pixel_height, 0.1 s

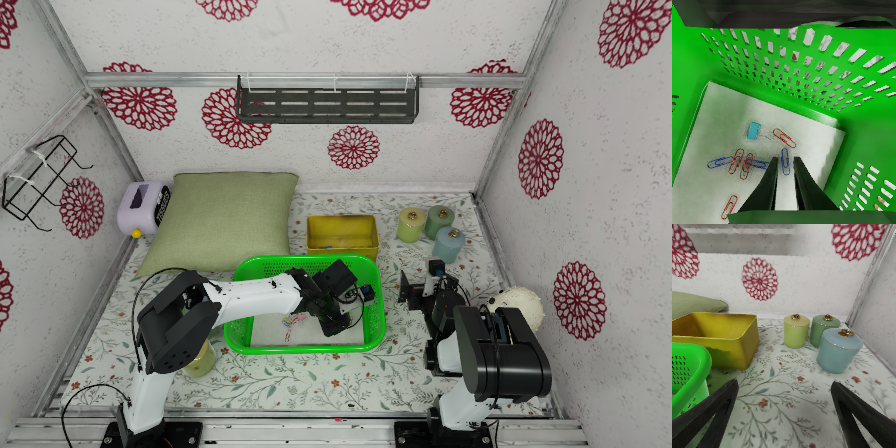R 221 745 495, -8 17 98, 100 0 8, 93. L 20 827 405, 36 92 15, 36 1 -93, 19. Camera 861, 0 75 67, 100 -1 0

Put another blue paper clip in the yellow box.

L340324022498498502501
